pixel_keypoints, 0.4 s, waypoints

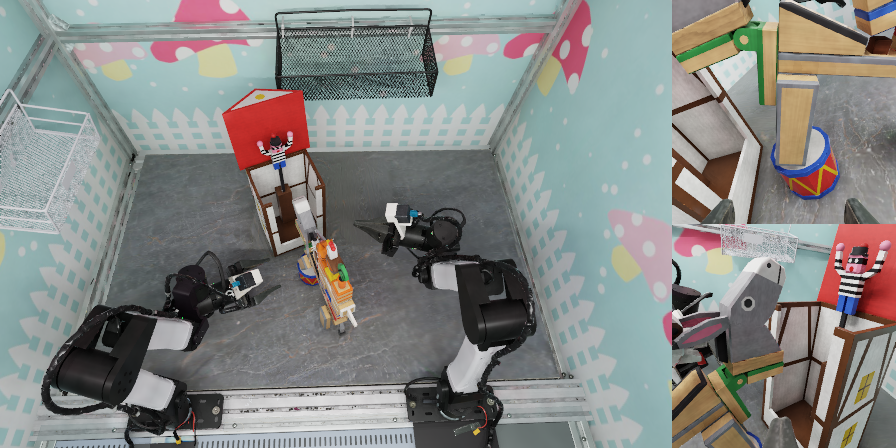R 54 0 896, -98 -22 1, 21 -90 39, 0. L -155 119 942, 86 -32 40, 39 91 -11, 61. Camera 986, 2 -51 -86

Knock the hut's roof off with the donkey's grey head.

R578518509526505512528493512 L374608479432604477418551473
